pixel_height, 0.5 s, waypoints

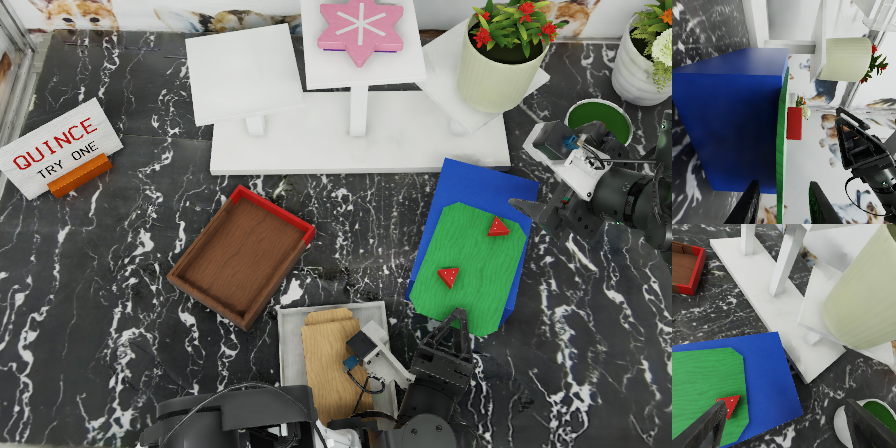R 241 650 388, -54 58 61, 55 -31 78, 87. L 143 751 231, 38 5 92, 0 -100 5, 35. Camera 836, -1 90 44, 100 1 0

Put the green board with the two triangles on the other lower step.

R539174187500500500501 L456323084500500501465
